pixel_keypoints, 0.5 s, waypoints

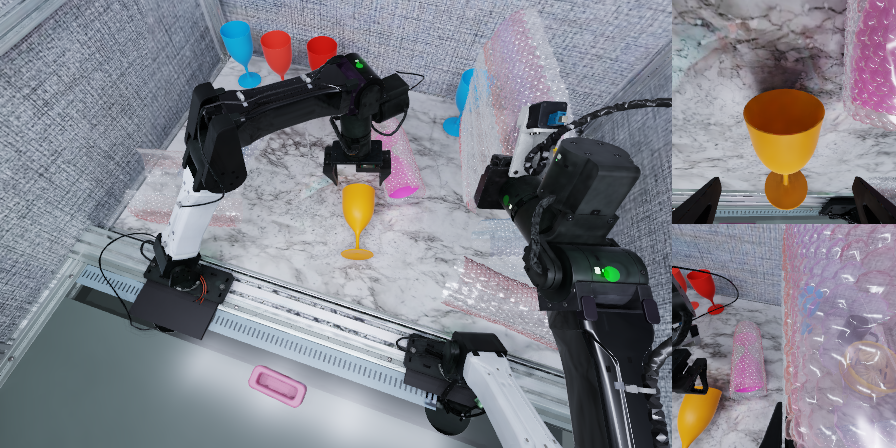R 257 -100 496, 4 -61 79, 100 4 -2, 2. L 49 -97 700, 8 57 82, 99 2 -11, 92. Camera 710, 0 -44 -90

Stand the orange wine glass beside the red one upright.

R693470501654406500665407501 L519403558545458551497459548
